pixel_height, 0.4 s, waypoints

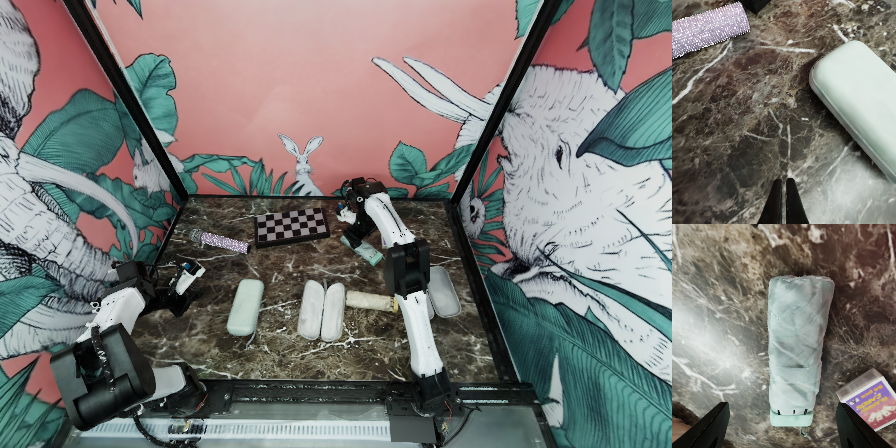R 98 803 591, -2 100 7, 68 -4 73, 75. L -403 805 382, 39 78 49, 77 1 -63, 3. Camera 889, 1 77 63, 100 -1 0

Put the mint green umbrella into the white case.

R361243039493501498499 L198294084500500500501
